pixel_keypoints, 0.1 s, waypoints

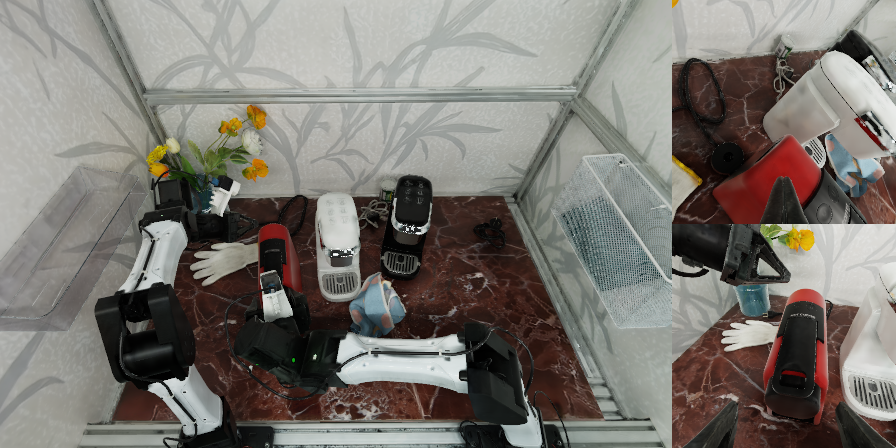R -131 157 714, -32 -43 84, 94 -23 23, 69. L -205 0 833, 72 -6 70, 70 10 -71, 0. Camera 861, -1 -65 -76

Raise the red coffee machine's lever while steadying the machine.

R445675503418621507456604500 L370502504421499496417496497
